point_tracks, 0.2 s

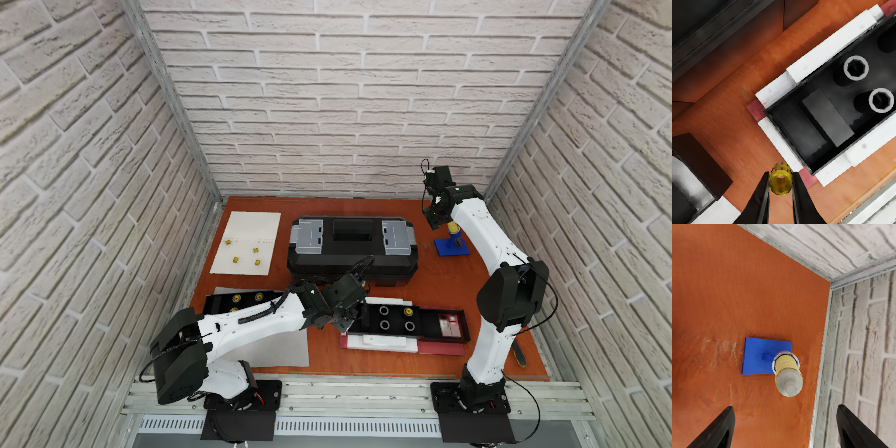R 352 -29 895, 40 11 91, 83 -46 -31, 67. L 22 246 793, 28 30 91, 78 49 -40, 15. Camera 895, 1 -63 -78
0: (444.1, 209.0, 0.786)
1: (433.3, 221.4, 0.908)
2: (459.2, 208.6, 0.881)
10: (331.3, 310.1, 0.684)
11: (348.6, 314.6, 0.787)
12: (338.9, 307.1, 0.800)

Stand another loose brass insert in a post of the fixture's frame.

0: (444.1, 208.9, 0.786)
1: (433.4, 221.2, 0.908)
2: (459.1, 208.6, 0.881)
10: (343.8, 310.7, 0.679)
11: (359.9, 313.2, 0.783)
12: (351.8, 306.8, 0.795)
